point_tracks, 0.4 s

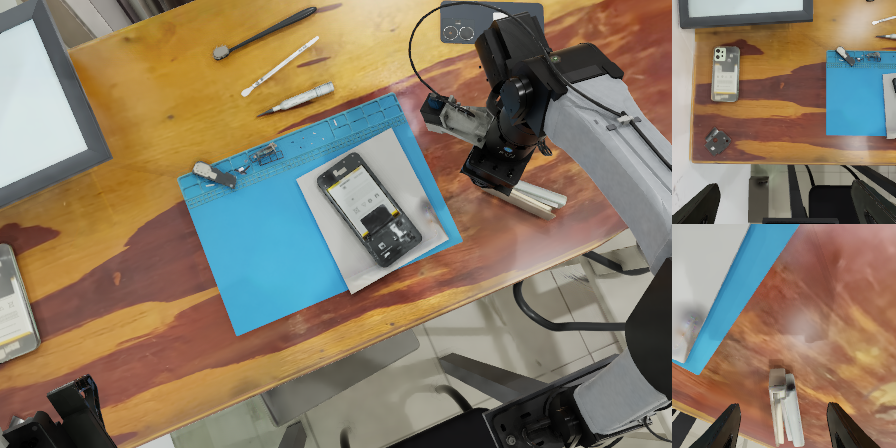R 214 -85 748, 2 20 98, 47 -87 17, 62. L -254 158 456, -19 -26 95, 91 -41 7, 92. Camera 790, 0 -17 -99
0: (517.1, 130.3, 0.631)
1: (477.6, 187.5, 0.741)
2: (502.7, 137.5, 0.755)
10: (-28.0, 524.1, 0.342)
11: (98.0, 383.5, 0.460)
12: (-28.7, 440.9, 0.451)

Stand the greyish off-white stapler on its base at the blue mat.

0: (534.6, 143.8, 0.622)
1: (492.2, 198.6, 0.733)
2: (515.6, 146.8, 0.746)
10: (-28.0, 524.1, 0.342)
11: (98.0, 383.5, 0.460)
12: (-28.7, 440.8, 0.451)
